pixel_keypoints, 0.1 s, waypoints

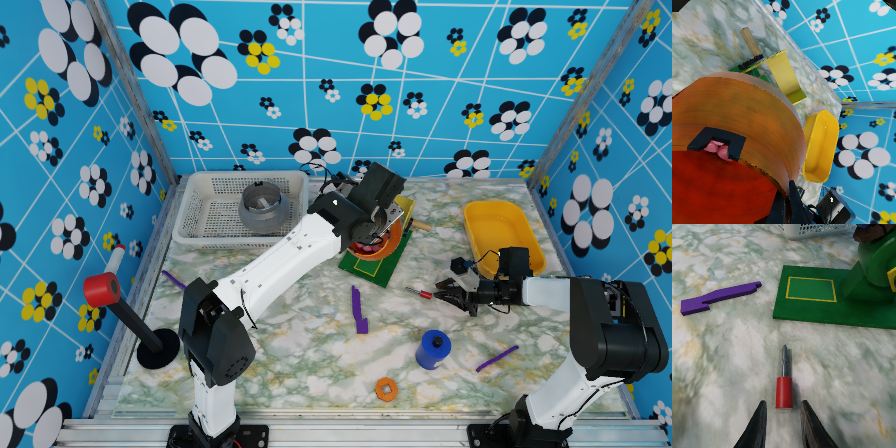R 258 166 933, -83 7 56, 34 -73 60, 26. L 99 -18 801, 33 -7 94, 67 -68 -29, 4. Camera 876, 2 -62 -78

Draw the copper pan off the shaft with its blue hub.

R653602499601609503604590498 L529479438549466444543474444
